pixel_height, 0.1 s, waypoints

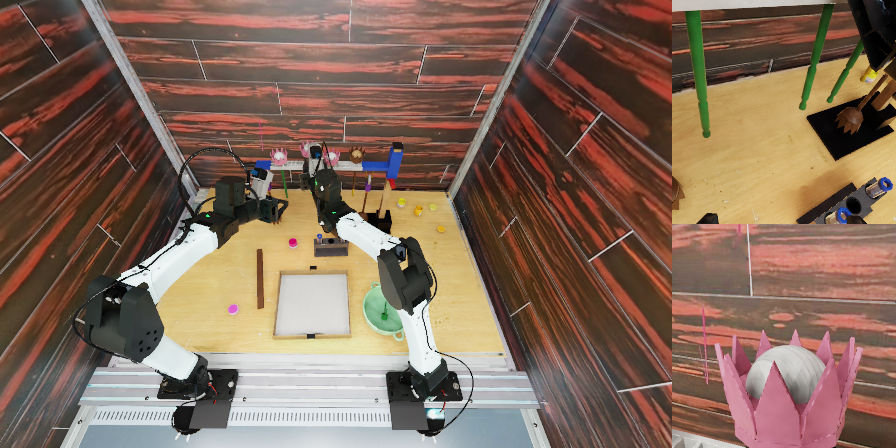R -69 528 680, -29 -9 95, 96 -1 29, 26. L -165 598 566, 51 44 73, 85 -20 -48, 56. Camera 859, 2 78 63, 100 -2 0

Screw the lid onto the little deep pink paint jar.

R312163351504500503501 L281214215487497512501
